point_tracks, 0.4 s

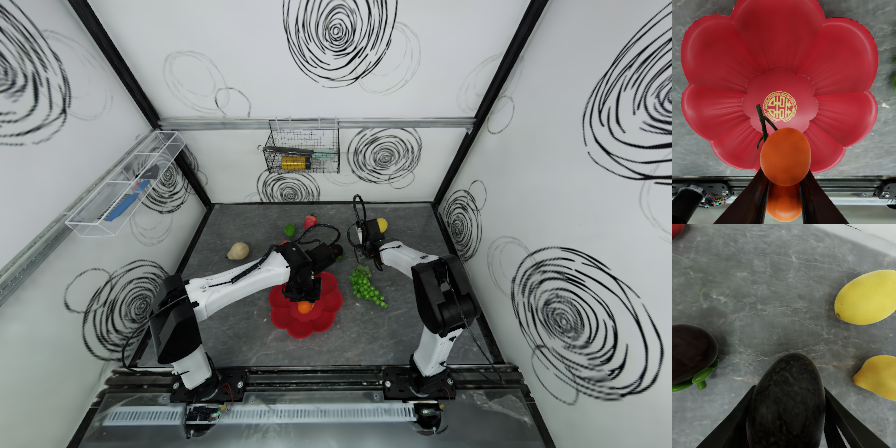R 117 106 886, -8 12 99, 95 -29 11, 60. L -95 237 702, 0 63 78, 100 3 -3, 26. Camera 799, 0 -64 -77
0: (372.2, 250.3, 0.767)
1: (355.7, 253.3, 0.881)
2: (374.2, 247.3, 0.890)
10: (301.6, 282.2, 0.609)
11: (313.4, 298.4, 0.702)
12: (299.2, 297.8, 0.703)

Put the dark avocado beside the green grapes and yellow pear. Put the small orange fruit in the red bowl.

0: (370.8, 253.4, 0.794)
1: (358.4, 253.2, 0.910)
2: (367.1, 250.2, 0.916)
10: (307.7, 290.6, 0.669)
11: (315.9, 303.9, 0.762)
12: (310.3, 303.1, 0.765)
